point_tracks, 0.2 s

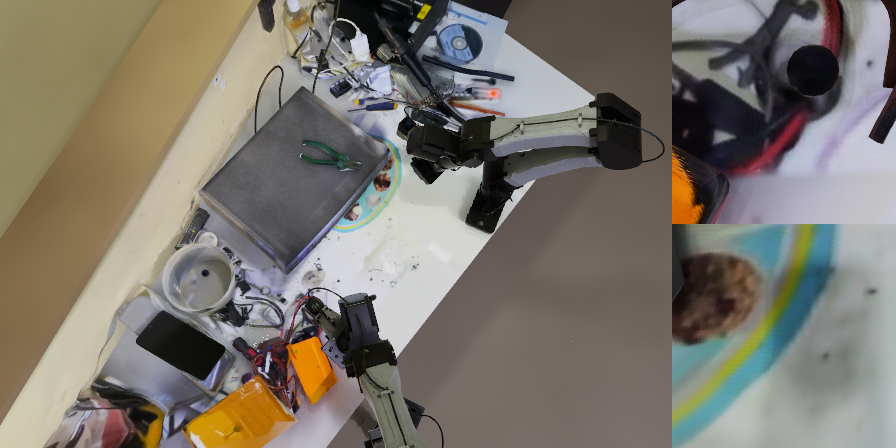R 195 -141 1253, -30 2 95, 70 -67 24, 17. L -3 233 1129, -35 2 94, 65 -71 26, 4. Camera 1198, -1 -30 -96
0: (443.5, 157.4, 1.139)
1: (413.3, 169.6, 1.249)
2: (423.8, 159.5, 1.257)
10: (355.9, 343.7, 1.016)
11: (338.2, 328.8, 1.132)
12: (330.8, 337.3, 1.126)

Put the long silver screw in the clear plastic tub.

0: (443.0, 153.5, 1.109)
1: (408.9, 169.5, 1.213)
2: (418.3, 161.2, 1.225)
10: (349.3, 340.9, 0.970)
11: (334.1, 323.4, 1.087)
12: (326.7, 329.8, 1.083)
